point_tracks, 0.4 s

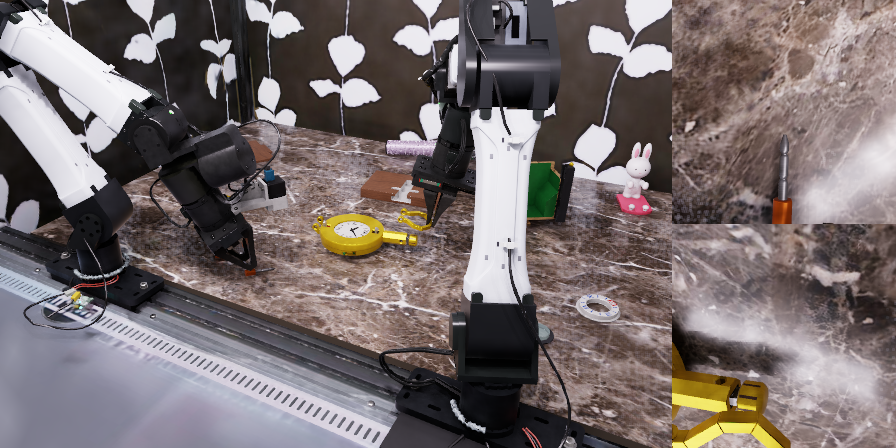R 157 -11 969, -19 84 51, 95 30 -13, 5. L -140 53 928, 41 70 59, 44 41 -80, 24. Camera 527, -1 -88 -48
0: (453.8, 151.4, 0.908)
1: (424.8, 215.3, 0.971)
2: (439.6, 219.8, 0.968)
10: (204.6, 202.9, 0.857)
11: (250.8, 264.5, 0.910)
12: (241.8, 251.5, 0.946)

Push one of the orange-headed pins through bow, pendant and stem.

0: (453.8, 151.4, 0.908)
1: (426.2, 215.7, 0.971)
2: (438.1, 219.4, 0.968)
10: (204.7, 213.5, 0.869)
11: (248.7, 274.8, 0.922)
12: (240.1, 261.3, 0.957)
